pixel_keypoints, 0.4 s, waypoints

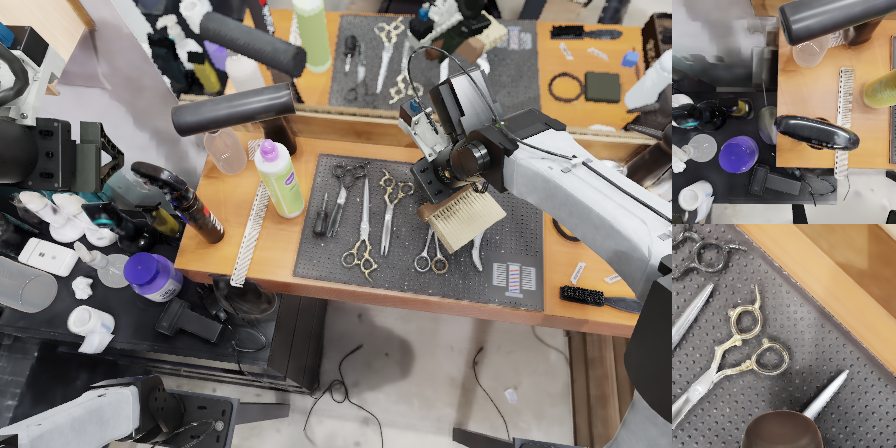R 151 -76 697, -16 4 99, 83 -54 16, 25. L -291 -76 481, 11 -11 99, 99 8 -10, 92. Camera 714, -7 -39 -92

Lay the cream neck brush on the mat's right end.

R707442487667453499687453484 L147389500290404500198395500
